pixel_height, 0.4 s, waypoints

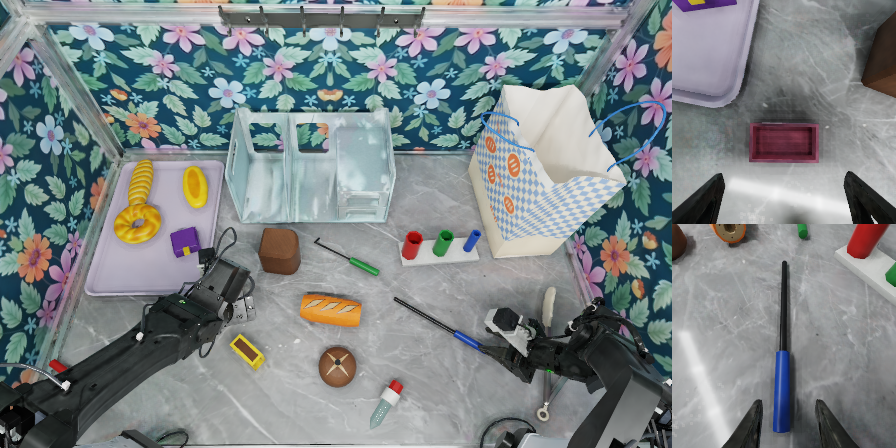R 315 800 227, -62 66 41, 53 -3 85, 40. L -218 791 297, -11 87 48, 97 0 23, 85. Camera 853, 1 85 53, 100 -1 0

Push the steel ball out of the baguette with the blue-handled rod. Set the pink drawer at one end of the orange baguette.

R488342055498501504499 L224303063501500501499
